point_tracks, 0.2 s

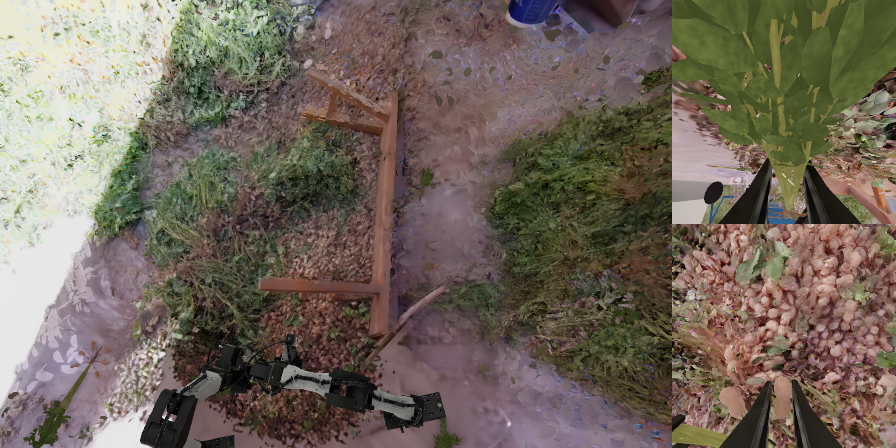R -162 506 1319, 7 6 100, 99 7 -7, 21. L -307 578 1323, 42 41 81, -3 -88 47, 31. Camera 1520, 0 -45 -89
0: (285.6, 371.5, 1.199)
1: (287.0, 359.6, 1.320)
2: (297.9, 360.6, 1.317)
10: (232.7, 376.9, 1.226)
11: (254.3, 371.6, 1.335)
12: (253.3, 386.5, 1.311)

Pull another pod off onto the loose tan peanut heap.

0: (285.9, 370.6, 1.205)
1: (288.0, 359.1, 1.326)
2: (297.2, 360.0, 1.323)
10: (232.7, 377.0, 1.226)
11: (253.9, 376.0, 1.328)
12: (253.5, 381.9, 1.319)
